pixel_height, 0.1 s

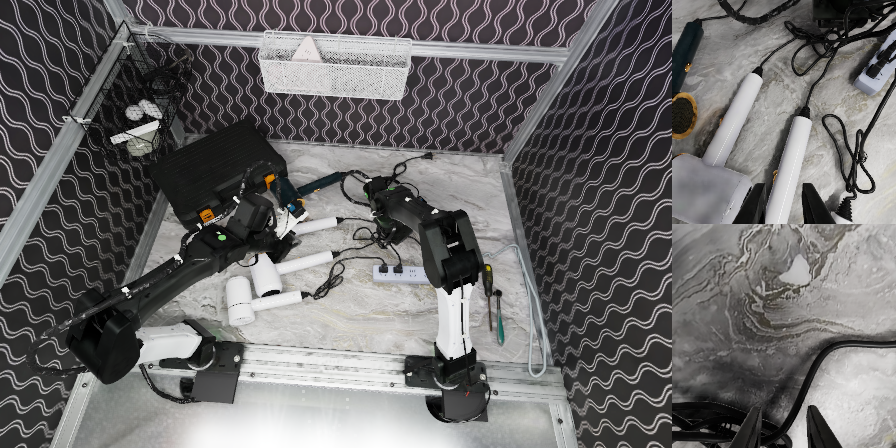R 196 960 536, 31 93 18, 58 -3 -81, 30. L -94 816 440, 56 72 41, 60 -1 -80, 26. Camera 988, 1 86 51, 100 -1 0

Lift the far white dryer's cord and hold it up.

R399231076499504509512 L294239172500500500499
